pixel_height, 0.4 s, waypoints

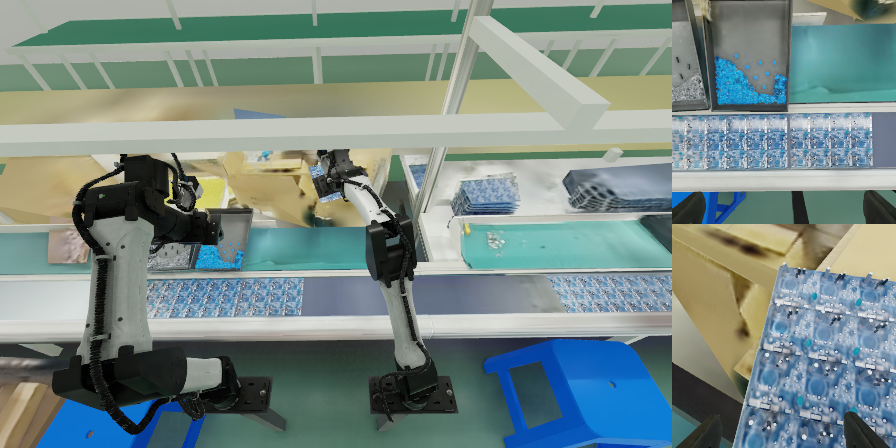R -47 634 734, -35 65 68, 88 -3 48, 73. L -330 499 403, 0 89 46, 100 1 -1, 94. Camera 793, -2 76 65, 100 2 0

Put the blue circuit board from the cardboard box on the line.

R332173157511522505499 L200235294
